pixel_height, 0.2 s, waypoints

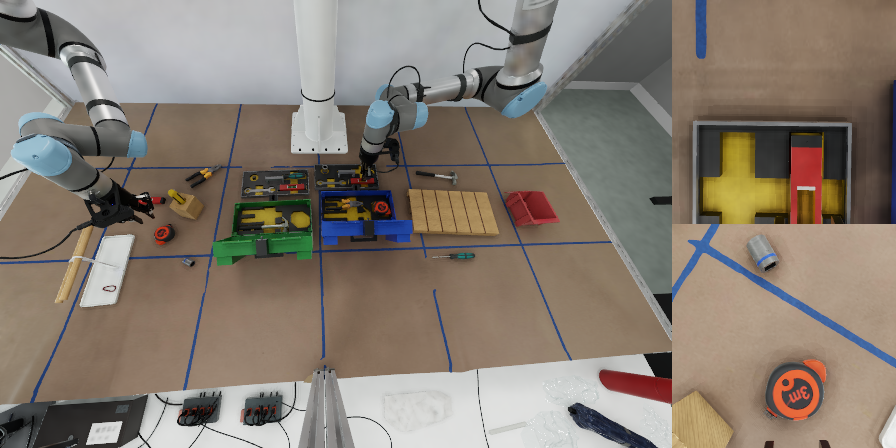R -601 700 331, 0 100 0, -83 0 -56, 34. L 155 754 576, 0 100 0, 6 0 -100, 34. Camera 807, 5 91 42, 100 -5 0

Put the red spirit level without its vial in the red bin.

R145218107500500500499 L365179027500500500501
